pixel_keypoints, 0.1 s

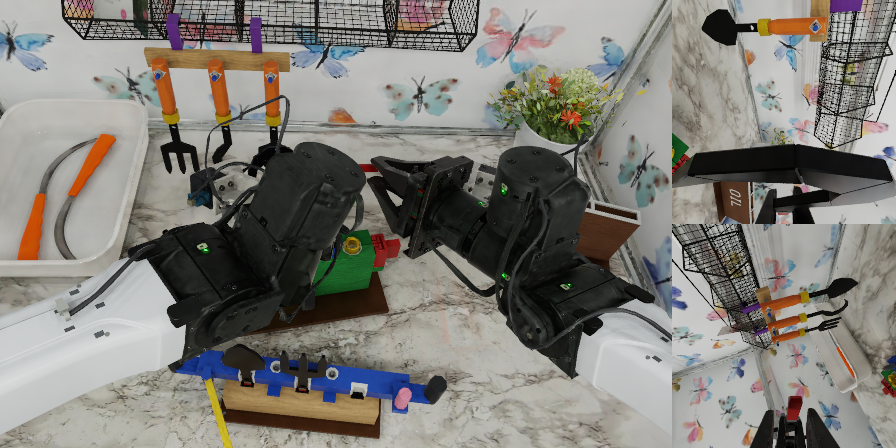R 51 -55 562, -65 -50 57, -14 82 55, 23. L -16 -56 552, 16 -52 84, 13 -83 -54, 12. Camera 698, 6 -59 -80

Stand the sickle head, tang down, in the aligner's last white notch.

R659528465570415468562471473 L462527492490425500487449488
